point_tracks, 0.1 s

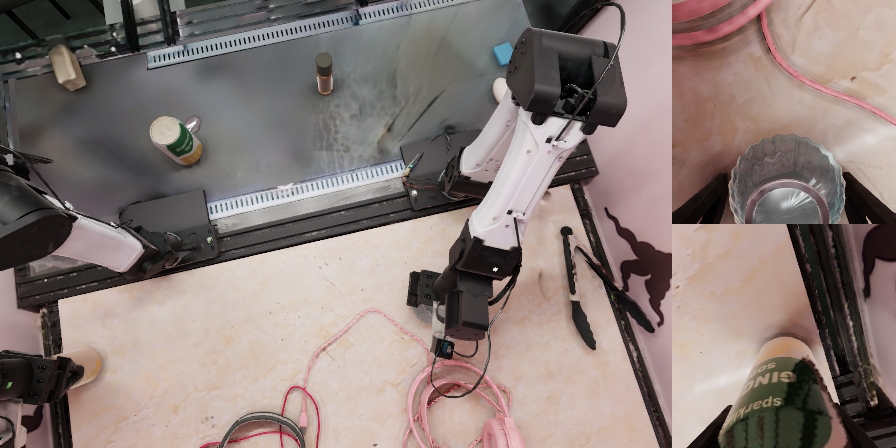R -492 264 640, 0 32 95, -99 -11 4, 66. L 195 166 729, -7 50 86, -98 -20 4, 82. Camera 761, 0 -16 -99
0: (-4.5, 380.6, 0.526)
1: (79.6, 377.3, 0.638)
2: (32.7, 371.2, 0.641)
10: (454.2, 285.2, 0.626)
11: (408.1, 301.2, 0.731)
12: (458.2, 312.0, 0.727)

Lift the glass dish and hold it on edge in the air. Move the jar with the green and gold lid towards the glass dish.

0: (-22.6, 384.2, 0.486)
1: (68.9, 379.9, 0.599)
2: (21.6, 374.6, 0.601)
10: (457.0, 276.8, 0.611)
11: (410.7, 292.9, 0.717)
12: (459.4, 303.4, 0.714)
